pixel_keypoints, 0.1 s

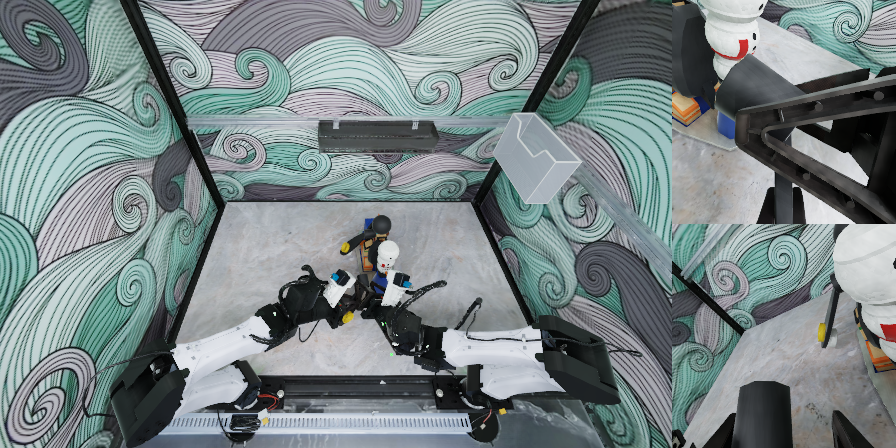R 83 169 756, -41 -59 70, 76 20 62, 55. L 49 217 758, 82 -1 57, 51 48 -72, 8. Camera 869, 0 -66 -75

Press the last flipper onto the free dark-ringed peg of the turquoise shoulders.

R552642492519585491535588488 L481628500519619504516612496
